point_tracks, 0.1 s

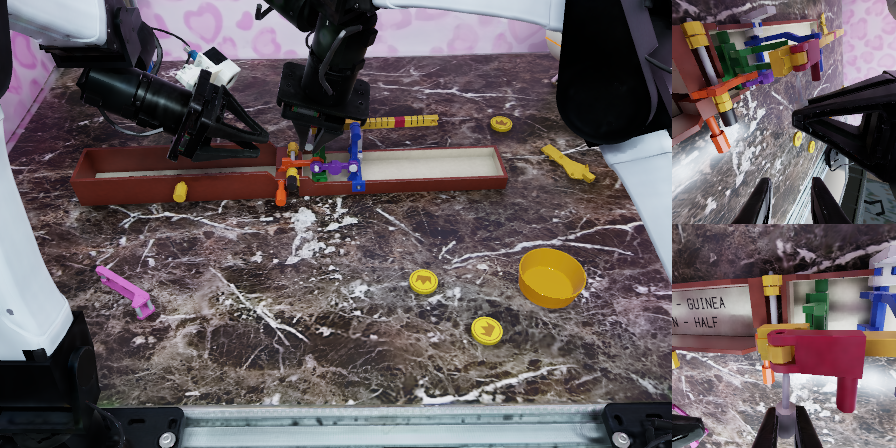R -33 -103 702, -25 56 79, 97 20 16, 10. L -100 -99 679, 88 32 36, 48 -49 -73, 27. Camera 540, -2 -70 -72
0: (332.8, 67.0, 0.607)
1: (298.2, 139.4, 0.699)
2: (321.3, 144.8, 0.704)
10: (155.7, 103.3, 0.636)
11: (261.0, 130.8, 0.662)
12: (246.7, 153.8, 0.696)

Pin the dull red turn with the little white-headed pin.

0: (333.6, 65.0, 0.606)
1: (300.9, 137.9, 0.699)
2: (319.1, 142.1, 0.703)
10: (155.7, 103.3, 0.636)
11: (260.8, 131.1, 0.662)
12: (246.9, 153.5, 0.696)
